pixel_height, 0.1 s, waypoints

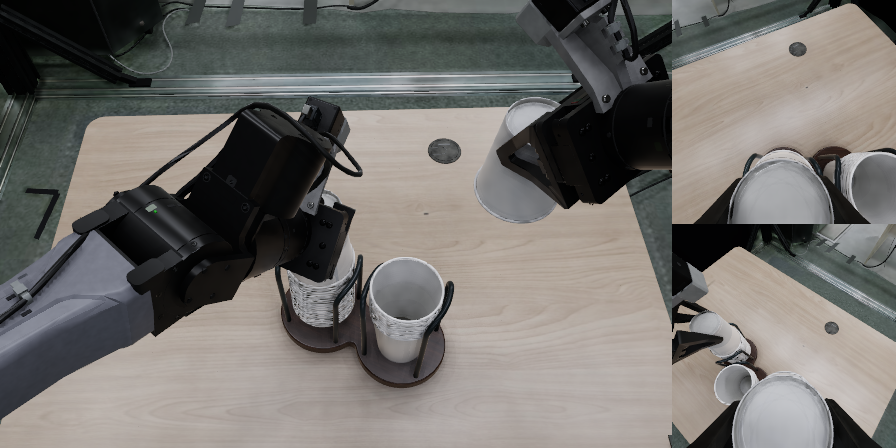R 151 387 346, -46 68 56, 77 0 63, 59. L -33 517 357, 31 72 62, 89 0 -45, 51. Camera 718, -2 83 56, 100 3 0

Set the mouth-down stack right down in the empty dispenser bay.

R536135331500500500499 L318222195499499500495
